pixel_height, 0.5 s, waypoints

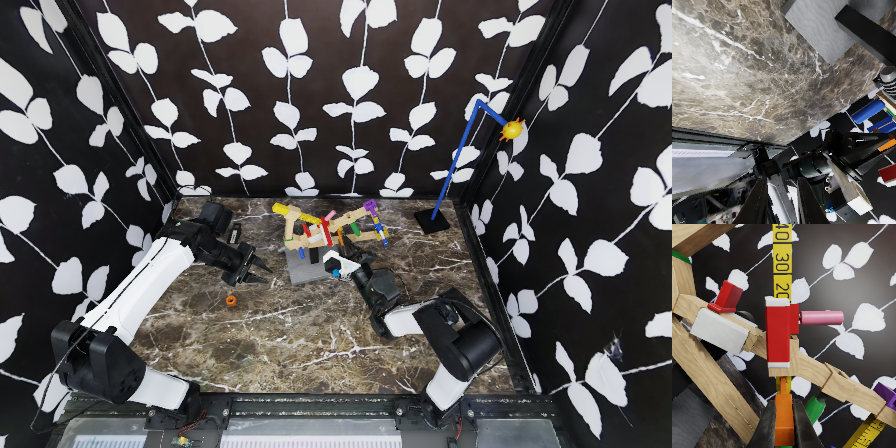R 30 678 496, -45 -17 88, 63 -76 17, 11. L -171 676 387, 66 75 3, 43 -41 80, 21. Camera 892, 1 77 64, 100 -1 0

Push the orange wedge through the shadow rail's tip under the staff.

R343238214499501499489 L265275216500500500501
